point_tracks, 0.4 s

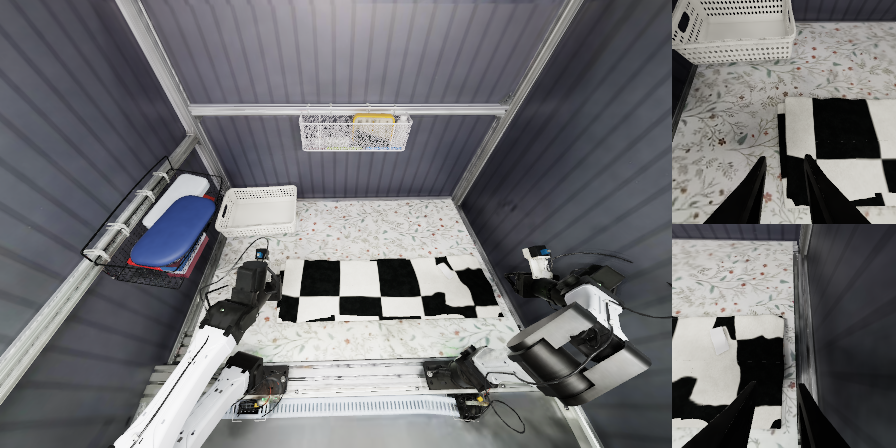R 581 170 699, 0 -8 100, 100 -2 0, 41. L -207 176 692, 0 -10 100, 100 0 0, 41. Camera 795, 0 -63 -77
0: (552.4, 291.1, 0.579)
1: (505.9, 276.8, 0.699)
2: (524.9, 276.4, 0.699)
10: (257.9, 294.8, 0.572)
11: (280.9, 279.0, 0.692)
12: (261.9, 278.9, 0.692)

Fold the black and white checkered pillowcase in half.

0: (552.1, 291.0, 0.579)
1: (505.5, 276.6, 0.698)
2: (524.5, 276.2, 0.698)
10: (258.1, 295.4, 0.574)
11: (281.0, 279.9, 0.693)
12: (261.9, 279.8, 0.693)
